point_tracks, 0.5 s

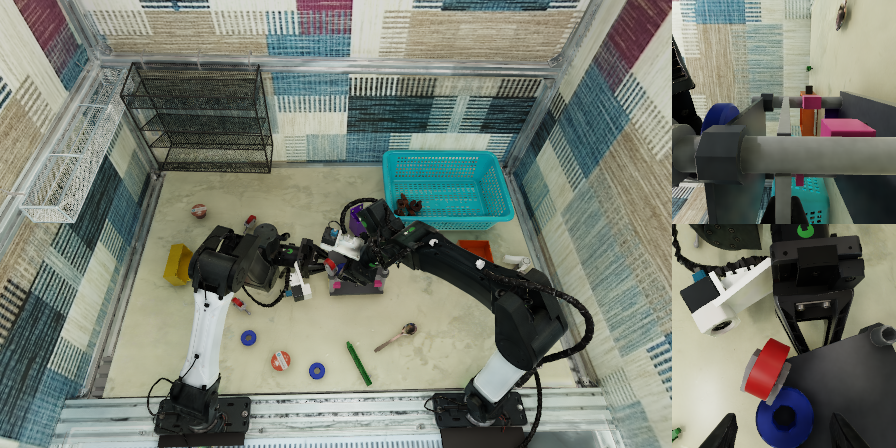R 23 100 955, -56 32 77, 29 -79 54, 56. L -4 100 1029, 99 15 -9, -1 56 83, 6. Camera 982, 1 -57 -82
0: (377.7, 253.0, 0.863)
1: (341.1, 280.1, 0.935)
2: (349.8, 253.1, 0.976)
10: (288.6, 256.1, 1.039)
11: (334.4, 265.7, 1.039)
12: (334.5, 260.8, 1.018)

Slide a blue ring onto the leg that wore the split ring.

0: (374.8, 254.5, 0.877)
1: (339.2, 282.6, 0.946)
2: (347.4, 255.8, 0.989)
10: (285.1, 256.4, 1.045)
11: (330.8, 264.3, 1.046)
12: (330.9, 260.3, 1.030)
